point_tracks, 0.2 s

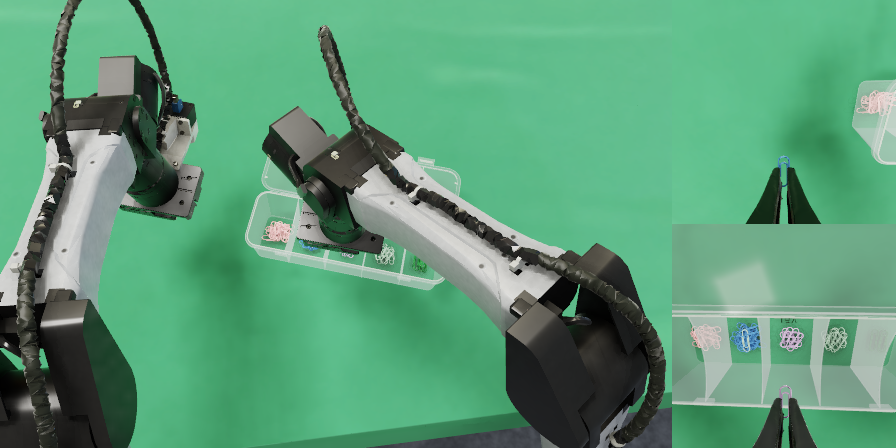R 9 18 756, 1 26 97, 98 19 -6, 7. L -211 -23 763, 3 27 96, 98 19 -8, 7. Camera 797, 0 -41 -91
0: (343.5, 212.5, 0.640)
1: (333.0, 235.7, 0.757)
2: (353.1, 239.6, 0.755)
10: (145.0, 174.7, 0.648)
11: (186.4, 208.4, 0.762)
12: (166.9, 204.6, 0.764)

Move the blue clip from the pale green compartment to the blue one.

0: (343.1, 211.7, 0.645)
1: (337.7, 235.4, 0.762)
2: (352.6, 238.1, 0.760)
10: (145.9, 174.0, 0.650)
11: (185.2, 207.6, 0.764)
12: (170.8, 204.8, 0.766)
